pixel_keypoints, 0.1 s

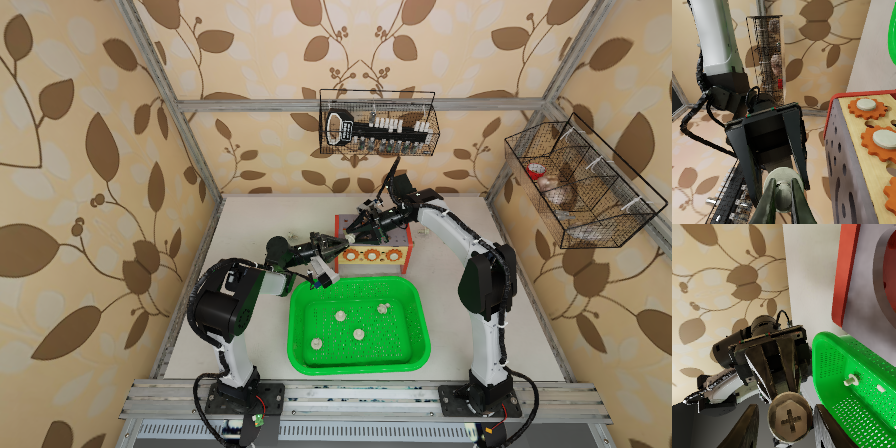R 48 32 806, -91 39 15, 39 68 62, 40. L 25 56 797, 97 -23 0, 14 60 79, 12. Camera 875, -1 -63 -77

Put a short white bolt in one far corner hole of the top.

R557492504514507508520525501 L468544500510532494508527506
